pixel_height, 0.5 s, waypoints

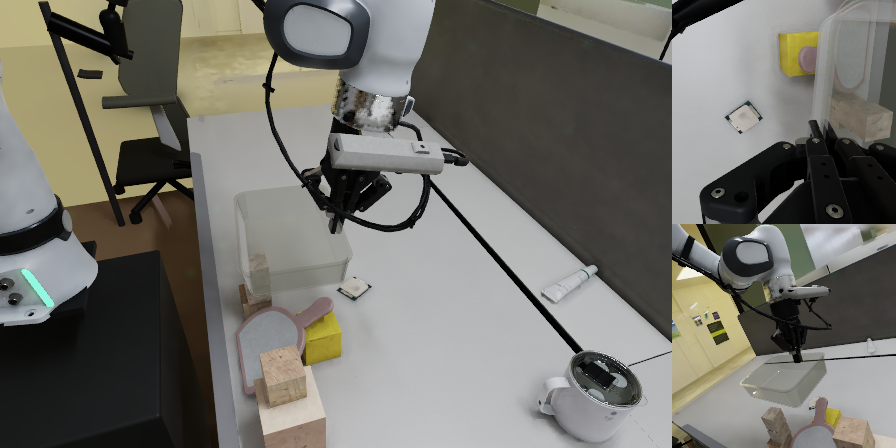R 4 390 521, -20 98 -4, -96 -20 -21, 6. Camera 607, 1 60 80, 100 -1 0

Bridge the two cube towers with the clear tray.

R314254204500490501494
